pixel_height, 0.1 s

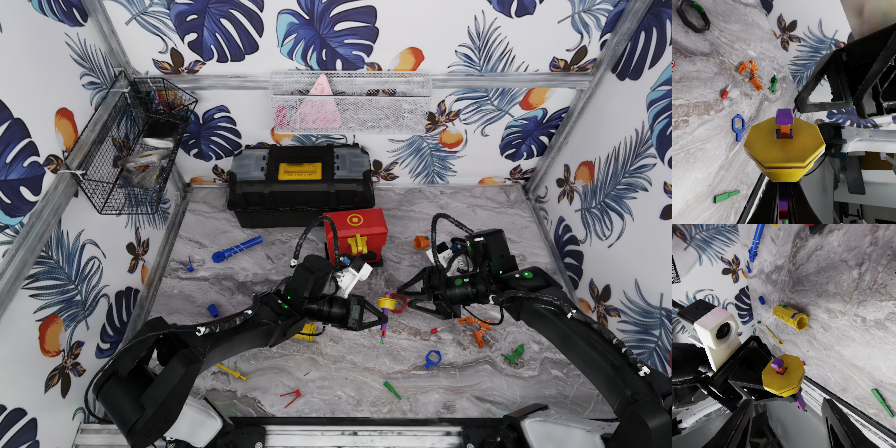R 148 690 361, -82 55 14, 54 83 -12, 52. L 89 726 331, 93 36 -2, 32 -86 -41, 8. Camera 900, 0 78 63, 100 0 0

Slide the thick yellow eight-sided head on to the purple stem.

R403295216515498506499 L377322183468499493492
